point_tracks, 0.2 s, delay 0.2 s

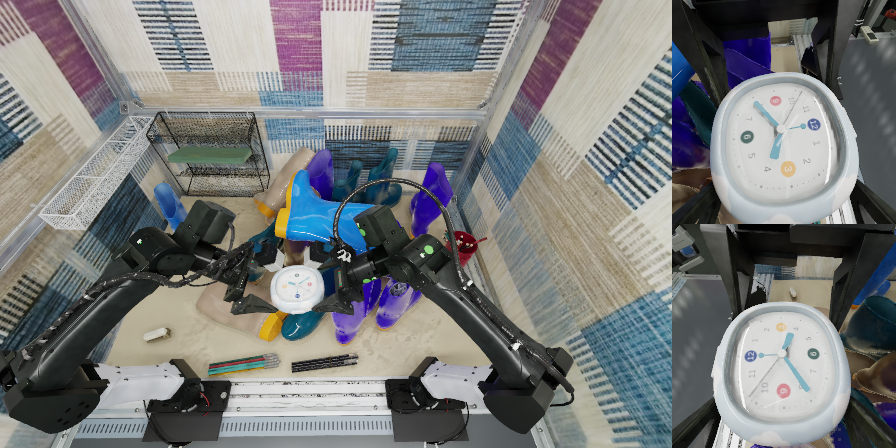R -38 130 591, -84 40 37, -7 -76 65, 92. L -124 132 589, 79 44 43, -6 75 -65, 90. Camera 868, 1 -64 -77
0: (368.3, 266.6, 0.547)
1: (318.5, 312.0, 0.555)
2: (316.8, 263.6, 0.627)
10: (221.0, 265.5, 0.537)
11: (270.9, 312.6, 0.553)
12: (281.5, 264.9, 0.625)

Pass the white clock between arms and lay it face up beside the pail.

0: (367.4, 266.2, 0.547)
1: (317.3, 309.9, 0.556)
2: (315.3, 264.4, 0.623)
10: (221.4, 265.0, 0.537)
11: (271.5, 312.5, 0.552)
12: (282.3, 263.4, 0.625)
